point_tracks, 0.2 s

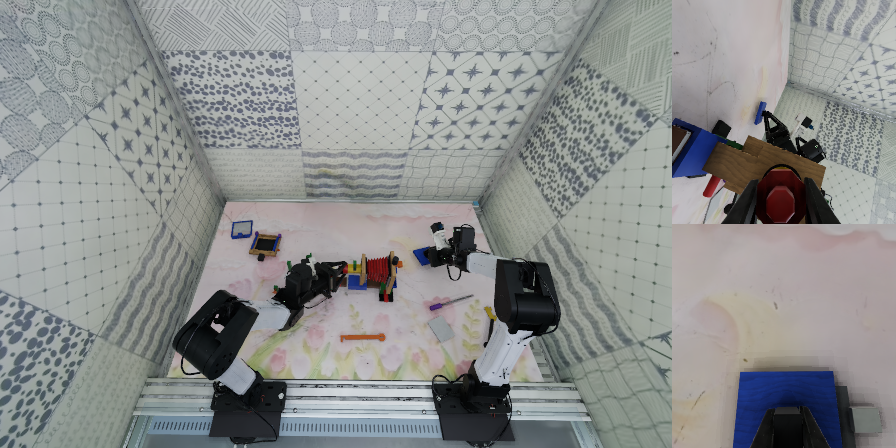R 348 108 1025, -30 0 95, 94 -19 29, 15. L 21 143 871, 73 -34 59, 0 -87 -50, 32. Camera 906, 0 -62 -78
0: (450.9, 256.5, 0.910)
1: (424.6, 253.7, 1.020)
2: (432.4, 251.7, 1.030)
10: (313.3, 286.9, 0.799)
11: (342.6, 262.4, 0.858)
12: (342.5, 275.1, 0.883)

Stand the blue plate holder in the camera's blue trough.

0: (453.4, 254.7, 0.877)
1: (423.2, 252.5, 0.979)
2: (427.2, 253.3, 0.988)
10: (313.3, 286.8, 0.799)
11: (342.5, 266.3, 0.865)
12: (342.5, 271.3, 0.875)
